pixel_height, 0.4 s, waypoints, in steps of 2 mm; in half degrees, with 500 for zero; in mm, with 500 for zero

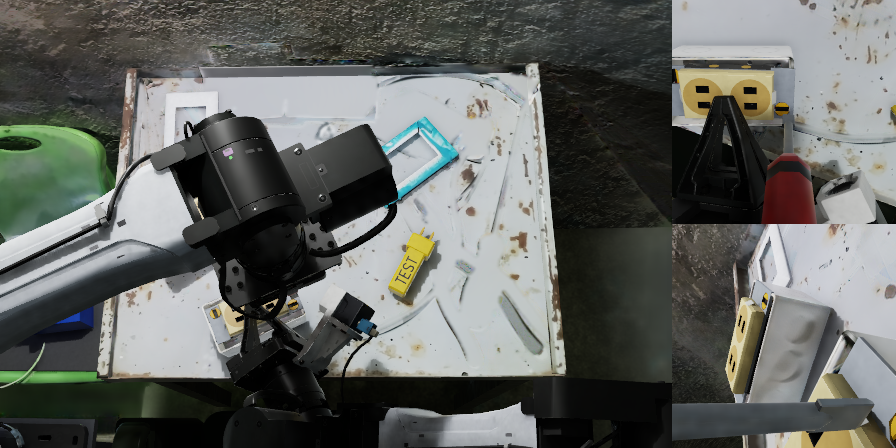R -117 786 158, -43 32 84, 42 90 -13, 0. L -72 668 171, 0 100 2, 92 -1 40, 22. Camera 1504, -3 95 31, 100 3 0

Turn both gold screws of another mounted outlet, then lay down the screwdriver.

R256314356499499497500 L284280414500501500489
